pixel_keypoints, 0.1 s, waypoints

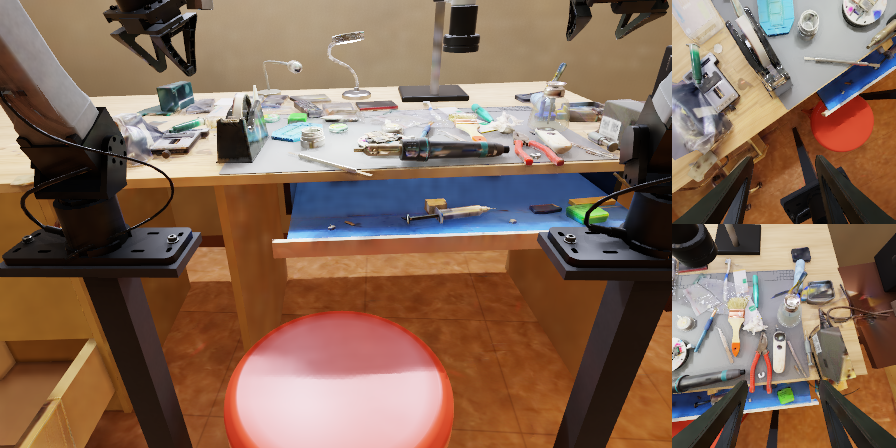R 406 -300 667, 9 39 92, 100 -1 -9, 72. L -237 -232 626, 22 68 70, 83 25 -51, 65. Camera 270, -3 -88 -48

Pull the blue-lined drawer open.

R771204607712284594761283594 L343229546388361507376344525
